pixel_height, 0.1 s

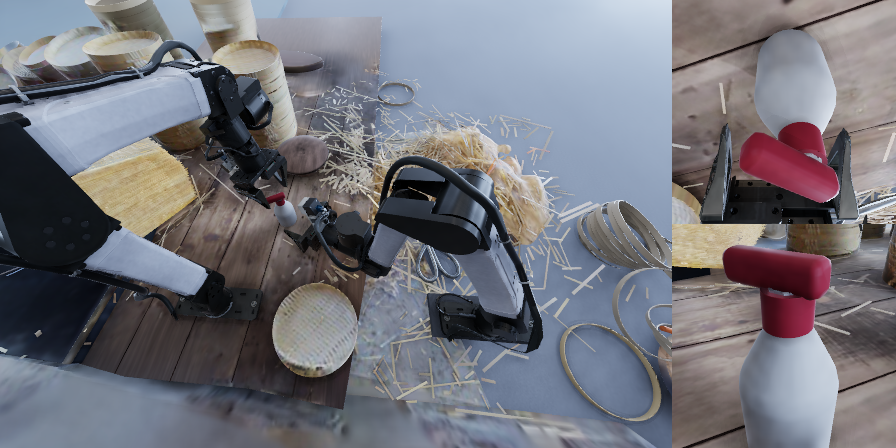R -119 514 306, -84 12 53, 53 0 85, 91. L -160 415 320, 24 96 -12, 46 -1 89, 67. Camera 564, -3 87 49, 100 3 0

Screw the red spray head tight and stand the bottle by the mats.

R299219050500500500501 L272187159513509526498
